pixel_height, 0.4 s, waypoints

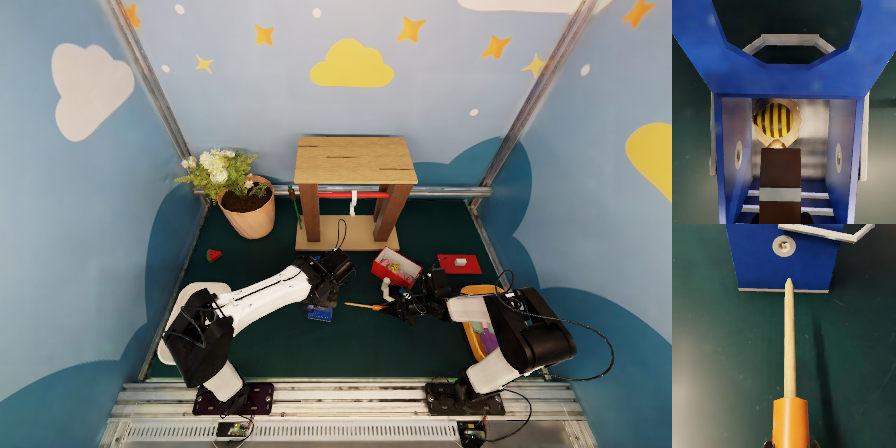R 168 835 346, -86 50 12, 14 1 99, 15. L -30 774 355, 1 96 28, 99 4 -15, 16. Camera 884, 2 77 64, 100 -2 0

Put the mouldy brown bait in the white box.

R383308050500500500485 L322292132505500495484
